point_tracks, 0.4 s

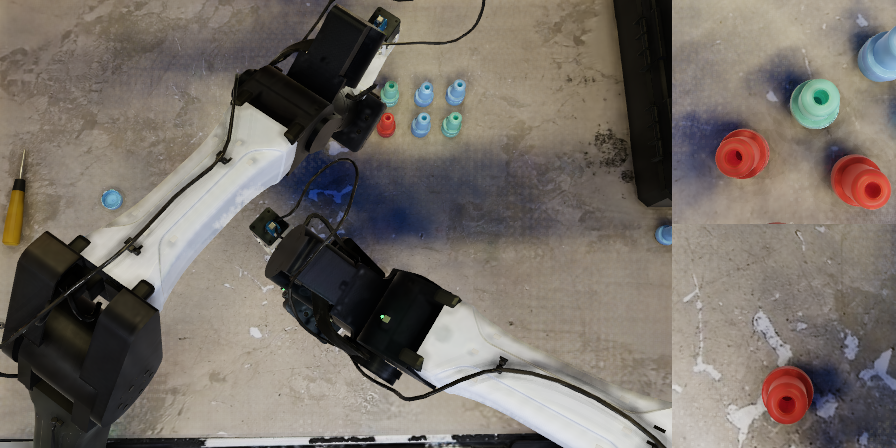R -28 64 689, -33 -8 94, 67 -73 17, 39. L 23 -154 727, 29 -23 93, 82 57 -11, 25. Camera 752, 1 -21 -98
0: (347.7, 297.5, 0.576)
1: (296.3, 295.4, 0.684)
2: (329.1, 259.2, 0.694)
10: (325.5, 106.8, 0.615)
11: (368.3, 113.1, 0.724)
12: (339.6, 94.1, 0.729)

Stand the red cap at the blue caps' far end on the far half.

0: (346.8, 298.4, 0.572)
1: (294.2, 293.4, 0.680)
2: (327.9, 256.9, 0.689)
10: (331.7, 115.9, 0.645)
11: (367.0, 121.8, 0.757)
12: (345.8, 107.7, 0.760)
